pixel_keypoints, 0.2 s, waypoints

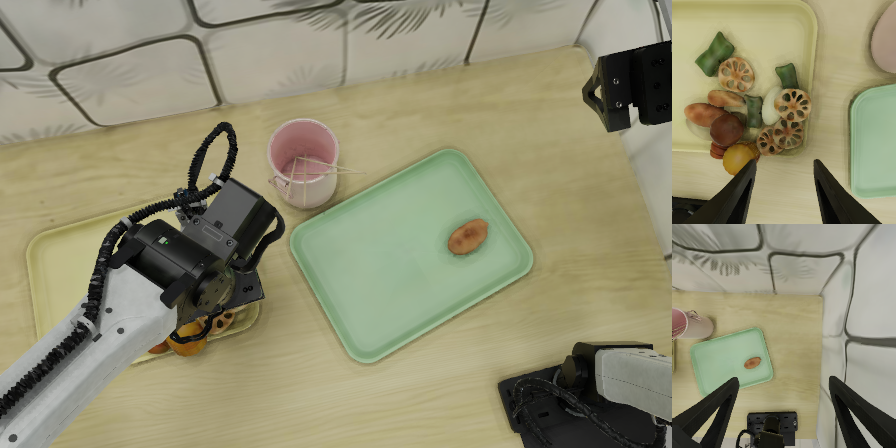R 301 -141 564, -10 -18 98, 97 -23 6, 94. L -147 80 718, -7 16 99, 95 -30 12, 58. Camera 797, 0 -31 -95

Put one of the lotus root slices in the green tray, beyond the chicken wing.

R877274500 L365573500416565499351579506
